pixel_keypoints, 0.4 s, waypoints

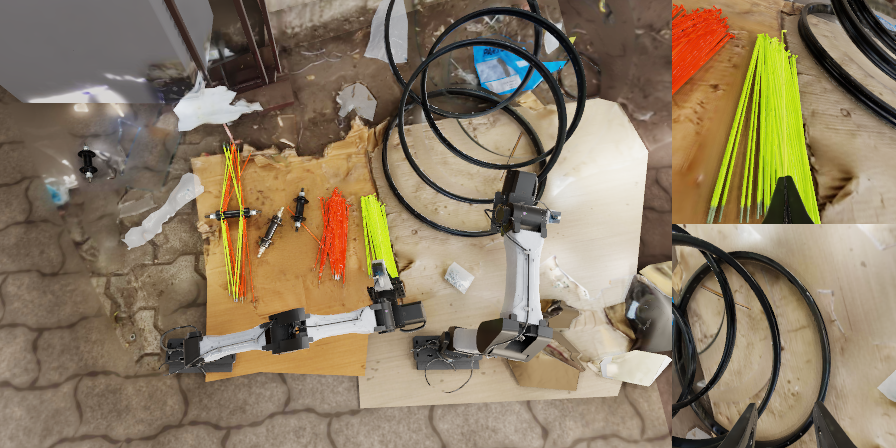R 454 -33 999, 37 -8 93, -8 99 11, 41. L 150 141 1144, 4 -68 73, 95 -20 -23, 2. Camera 1170, 2 -31 -95

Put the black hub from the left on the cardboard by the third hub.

R671486500670463500666500501 L548616504546568506542569503
